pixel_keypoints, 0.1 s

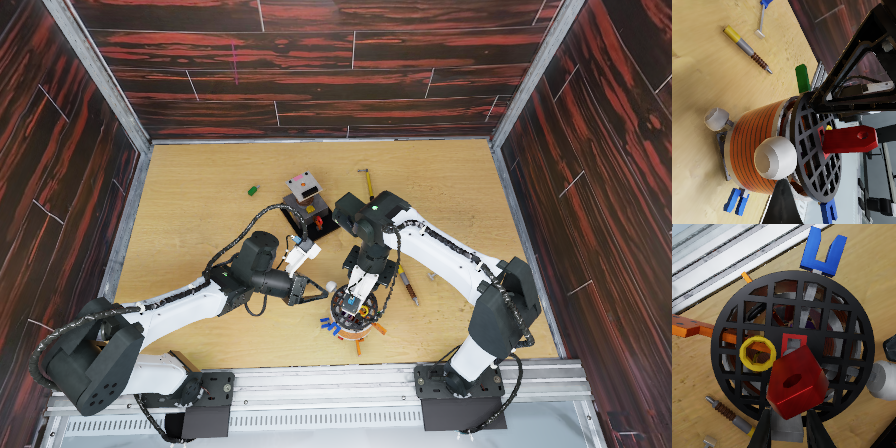R 61 143 822, -12 69 71, -90 -38 22, 22. L -29 157 834, 89 28 35, 35 6 -93, 0. Camera 936, 1 -50 -86

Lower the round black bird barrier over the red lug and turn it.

R537545500535601501520591499 L440579505492597504489595504
